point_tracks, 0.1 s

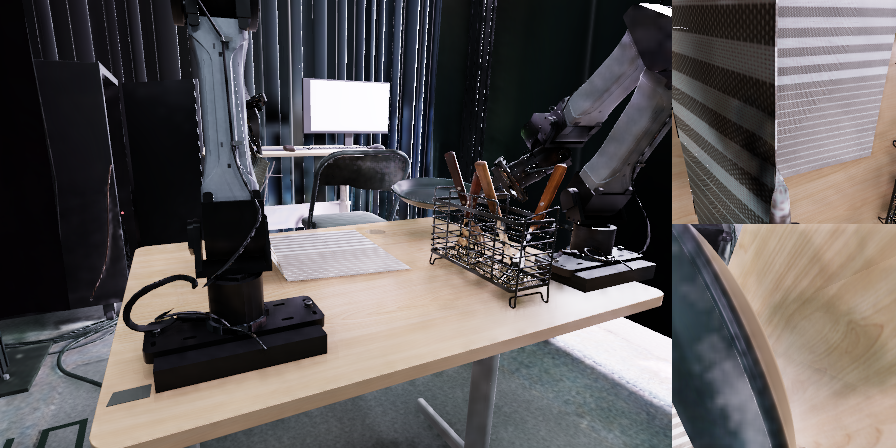R 329 -60 882, -72 48 51, 56 83 1, 7. L -151 -139 720, 34 88 34, 89 -42 20, 9. Camera 249, 0 -97 -24
0: (528.9, 169.3, 0.820)
1: (475.1, 193.0, 0.882)
2: (481.5, 202.7, 0.882)
10: (228.3, 87.0, 0.680)
11: (263.0, 147.5, 0.723)
12: (248.9, 153.3, 0.718)

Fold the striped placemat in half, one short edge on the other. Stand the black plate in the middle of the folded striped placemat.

0: (535.7, 178.8, 0.807)
1: (482.0, 205.9, 0.860)
2: (487.2, 213.2, 0.859)
10: (241.5, 81.1, 0.678)
11: (282.7, 136.9, 0.725)
12: (274.0, 142.6, 0.722)
